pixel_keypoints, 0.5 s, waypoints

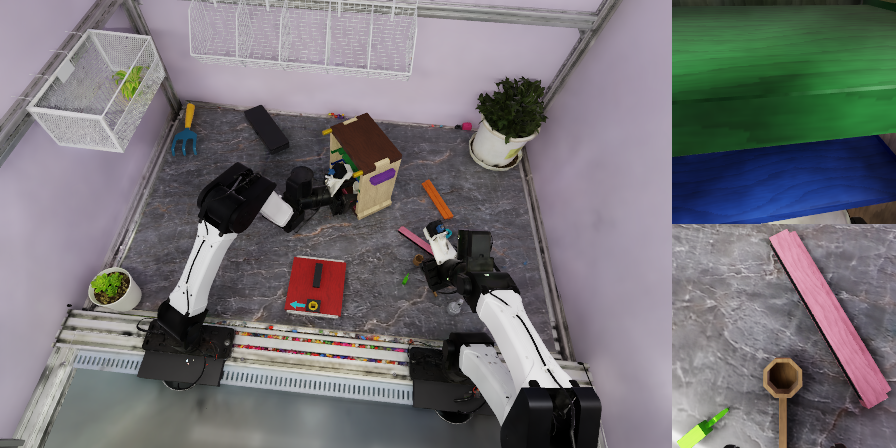R 234 99 896, -23 -6 97, 93 -30 20, 38. L 63 -97 1029, 94 -20 29, 32 82 -47, 49. Camera 888, 2 -50 -87

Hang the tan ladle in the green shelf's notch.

R621574500585565501603556499 L482460501527467498517433505
